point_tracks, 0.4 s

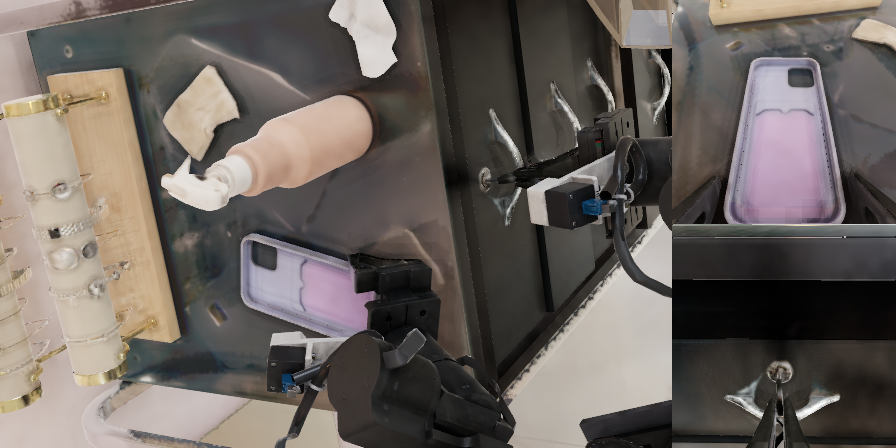R 174 -42 833, -82 0 57, -18 -95 -25, 4. L 20 78 837, -40 -37 84, 3 -92 -39, 91. Camera 1543, -53 32 -79
0: (665.6, 172.6, 0.764)
1: (530.8, 189.9, 0.836)
2: (527.4, 164.3, 0.830)
10: (421.8, 377.4, 0.736)
11: (361.3, 254.1, 0.815)
12: (356.0, 363.1, 0.858)

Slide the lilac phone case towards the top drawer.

0: (677.1, 173.1, 0.760)
1: (540.5, 188.0, 0.832)
2: (537.8, 166.5, 0.827)
10: (425.7, 376.0, 0.736)
11: (365.3, 256.1, 0.817)
12: (360.2, 359.2, 0.858)
